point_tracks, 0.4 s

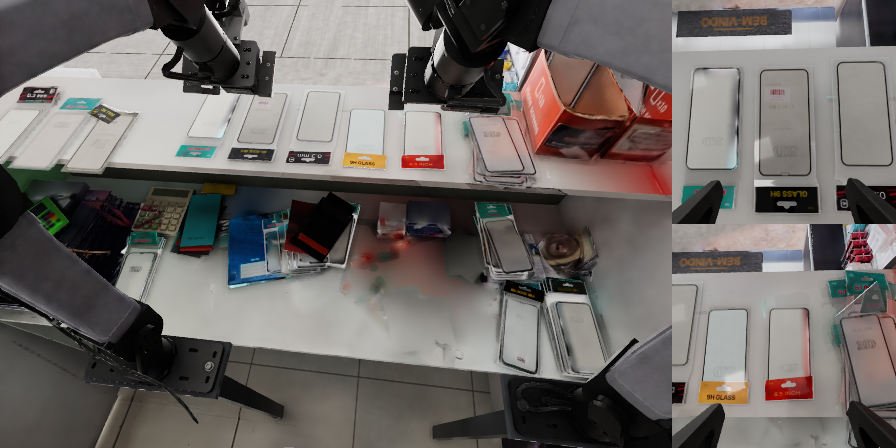R 144 -183 495, 10 -8 99, 99 8 -9, 91. L -156 -227 572, 8 2 100, 99 9 -9, 91. Camera 804, -5 -54 -84
0: (456.0, 66.2, 0.376)
1: (396.8, 95.8, 0.500)
2: (475.2, 99.5, 0.490)
10: (210.7, 50.2, 0.452)
11: (275.4, 89.7, 0.567)
12: (210.9, 86.2, 0.577)

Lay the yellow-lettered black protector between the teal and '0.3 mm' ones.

0: (456.2, 66.0, 0.376)
1: (396.7, 95.8, 0.500)
2: (475.4, 99.3, 0.489)
10: (198.7, 30.6, 0.422)
11: (271.0, 69.8, 0.536)
12: (202.6, 67.4, 0.547)
